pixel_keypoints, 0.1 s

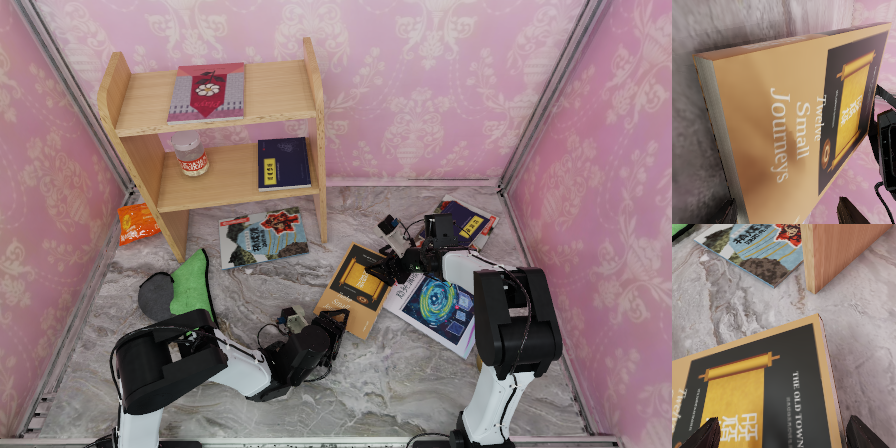R 99 90 954, -74 7 67, 54 -53 66, 67. L 14 227 902, 53 -31 79, 21 -85 -47, 57. Camera 877, 0 -63 -78

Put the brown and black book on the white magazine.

R592581476538600468552573473 L483705488518640487509680490
